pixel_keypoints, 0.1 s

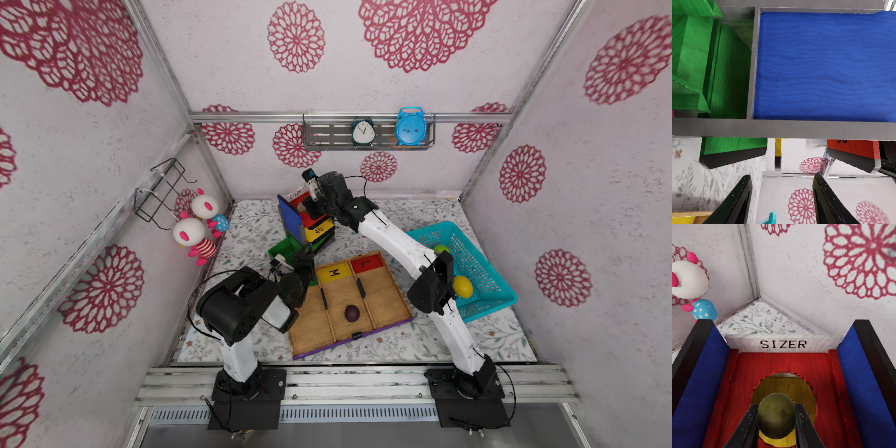R -95 -77 770, -62 -18 76, 71 -54 45, 27. L -92 92 792, 18 -75 64, -1 -65 -76, 48. Camera 800, 0 -64 -77

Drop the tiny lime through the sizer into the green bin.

R491477538467473537475465530 L464586500473530495475548505
